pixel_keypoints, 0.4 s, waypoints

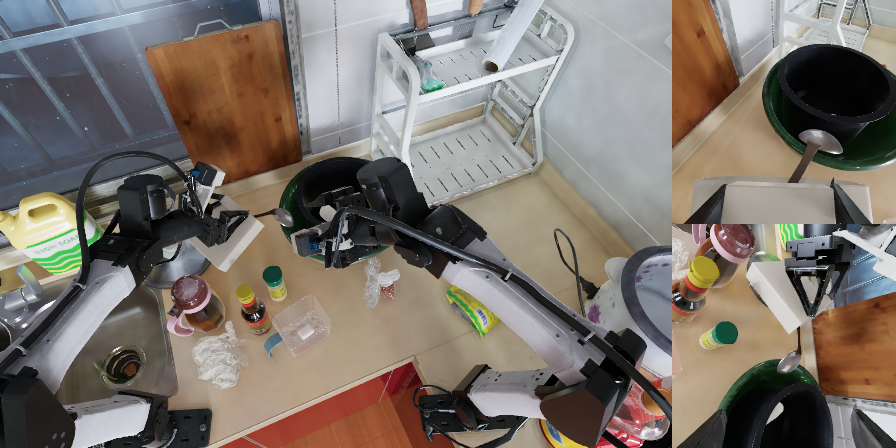R -32 7 687, -74 1 67, -18 -97 -18, 78. L -208 -33 793, 62 -30 73, 75 52 -42, 60. Camera 875, -1 -55 -83

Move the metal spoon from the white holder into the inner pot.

R535508506486553503473468503 L339497464411497442397459444
